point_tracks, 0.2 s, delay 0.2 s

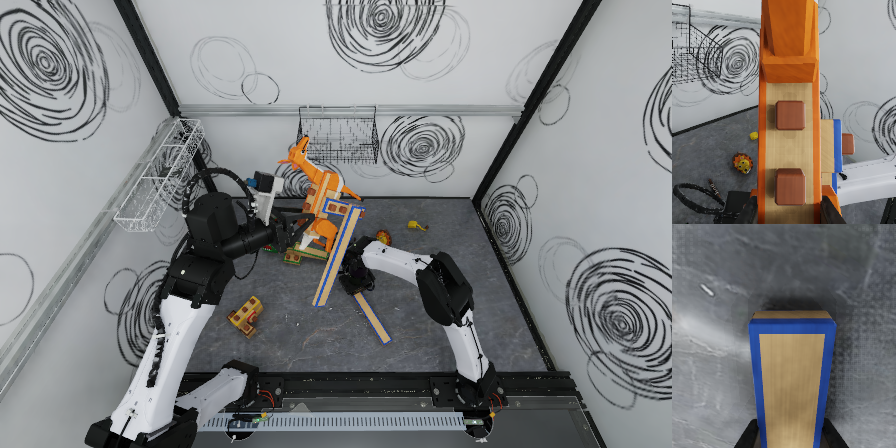R 66 226 937, -1 64 77, 88 -37 31, 31. L -66 -18 583, 78 -36 51, 62 38 -69, 32. Camera 886, 1 -64 -77
0: (357.8, 272.9, 0.844)
1: (349.0, 293.9, 0.929)
2: (361.8, 287.2, 0.945)
10: (251.5, 237.0, 0.522)
11: (311.6, 219.9, 0.565)
12: (298.5, 211.2, 0.601)

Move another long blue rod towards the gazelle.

0: (357.8, 272.7, 0.844)
1: (344.6, 296.0, 0.923)
2: (365.9, 284.9, 0.949)
10: (251.6, 236.1, 0.522)
11: (309.9, 217.2, 0.569)
12: (299.9, 210.6, 0.595)
